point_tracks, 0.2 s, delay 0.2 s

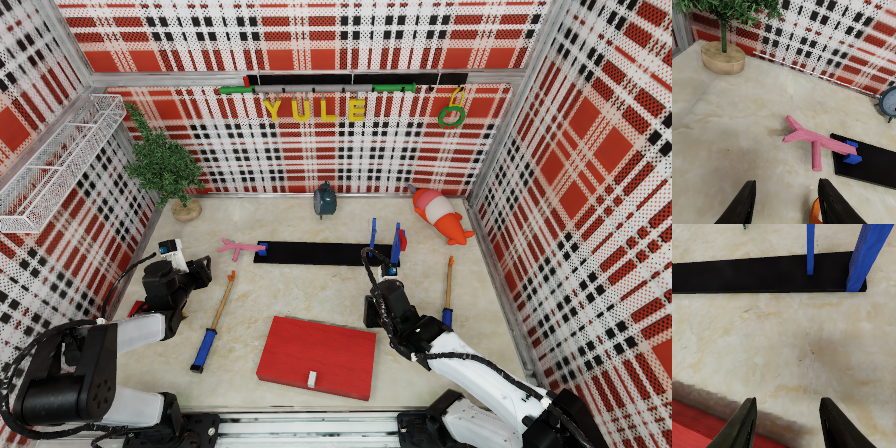R 103 199 840, -20 -9 98, 98 5 20, 45. L -382 107 918, 3 -45 89, 95 -25 -16, 46. Camera 882, 0 -65 -76
0: (393.6, 319.2, 0.723)
1: (364.2, 301.8, 0.834)
2: (388.4, 301.8, 0.847)
10: (179.3, 289.2, 0.811)
11: (209.5, 259.5, 0.913)
12: (188.5, 265.0, 0.924)

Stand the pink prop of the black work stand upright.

0: (418.4, 323.6, 0.728)
1: (391.7, 304.5, 0.845)
2: (416.3, 306.2, 0.850)
10: (179.1, 281.6, 0.829)
11: (215.9, 259.2, 0.930)
12: (198.1, 265.0, 0.950)
